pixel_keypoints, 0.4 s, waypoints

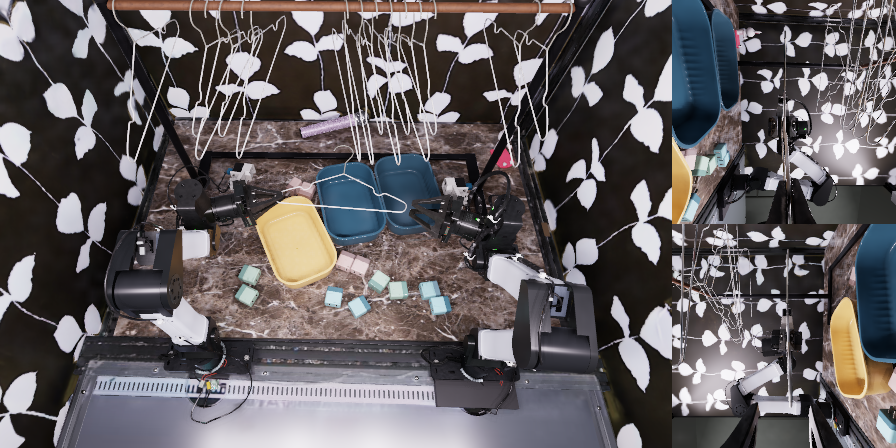R 179 -33 865, -93 -31 19, 0 52 86, 36. L -135 -62 891, 97 -21 11, -2 -51 -86, 4. Camera 961, 0 -49 -87

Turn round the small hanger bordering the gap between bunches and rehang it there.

R617499512567463509563486515 L390475500441456503442462496
